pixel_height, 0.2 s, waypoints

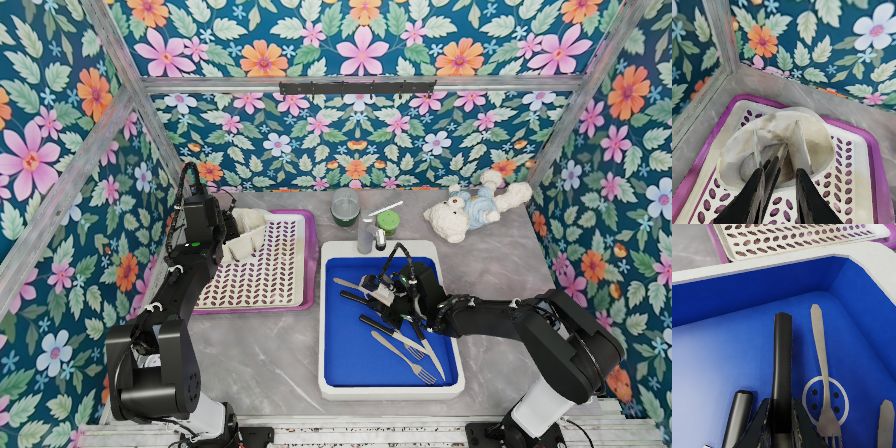R 86 840 414, -68 64 36, 39 -11 92, 15. L -299 692 569, -17 54 82, 95 -14 28, 24. Camera 892, -1 78 63, 100 1 0

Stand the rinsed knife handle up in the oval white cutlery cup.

R368298088515480517485 L218220222502500499501
